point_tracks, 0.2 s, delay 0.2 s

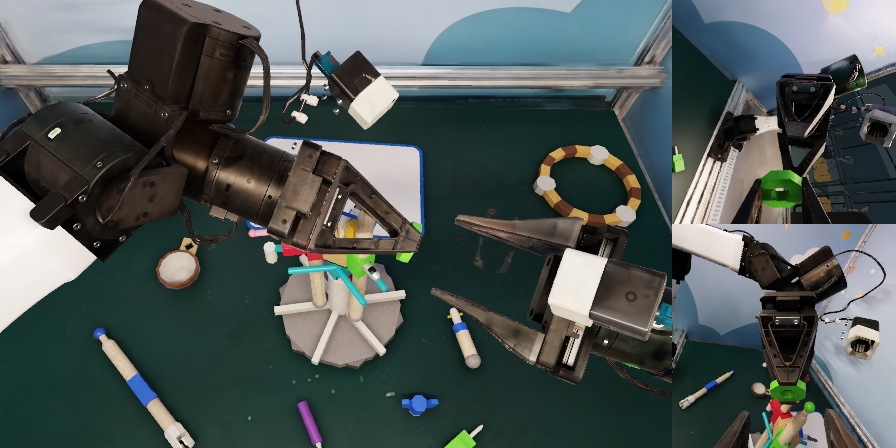R 92 27 355, -92 -33 19, 35 -93 8, 49. L 45 10 368, 93 37 4, 7 -7 -100, 29. Camera 703, 1 -54 -84
0: (635.8, 323.5, 0.332)
1: (446.9, 307.0, 0.352)
2: (478.9, 216.9, 0.358)
10: (246.6, 177.9, 0.363)
11: (403.7, 236.3, 0.343)
12: (390.9, 238.8, 0.392)

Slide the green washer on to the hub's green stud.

0: (604.6, 311.9, 0.338)
1: (420.7, 291.9, 0.358)
2: (455.8, 203.1, 0.364)
10: (246.6, 177.9, 0.363)
11: (399.5, 237.1, 0.358)
12: (394.3, 238.1, 0.378)
